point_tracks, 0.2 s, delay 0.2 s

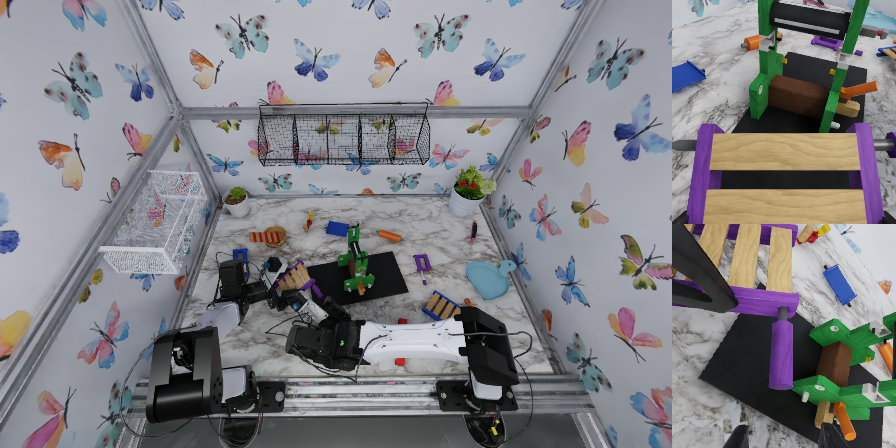R -30 219 762, -14 -30 94, 67 -73 -13, 36. L -126 171 842, 83 -15 54, 50 61 -61, 83. Camera 881, 0 -63 -78
0: (330.5, 335.1, 0.648)
1: (318.1, 312.3, 0.765)
2: (332.0, 297.9, 0.758)
10: (254.3, 292.6, 0.778)
11: (301.3, 294.4, 0.811)
12: (287.0, 269.0, 0.873)

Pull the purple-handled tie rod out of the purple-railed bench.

0: (329.5, 331.9, 0.643)
1: (312.1, 309.2, 0.755)
2: (328.0, 295.5, 0.753)
10: (254.3, 292.3, 0.778)
11: (298.3, 288.8, 0.822)
12: (289.8, 273.4, 0.860)
